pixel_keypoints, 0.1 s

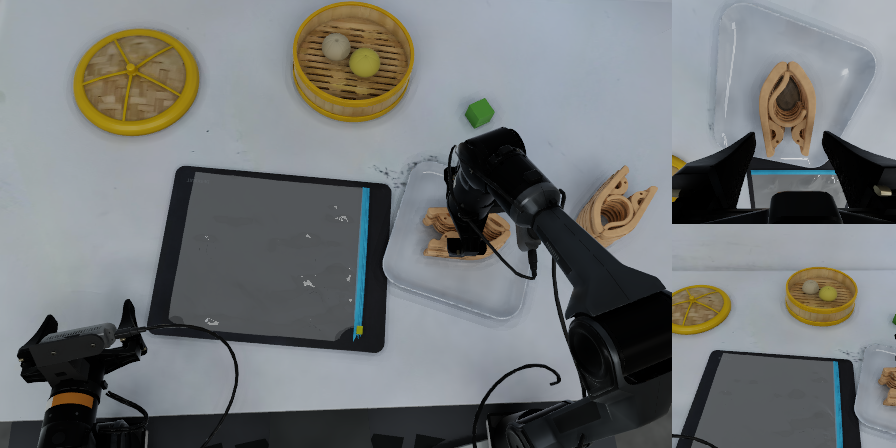R 184 0 892, -4 37 93, -3 93 -37, 86. L -336 128 799, -16 -67 72, -98 19 -4, 100. Camera 901, 5 -35 -94

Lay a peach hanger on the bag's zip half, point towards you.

R638455512616455511619551513
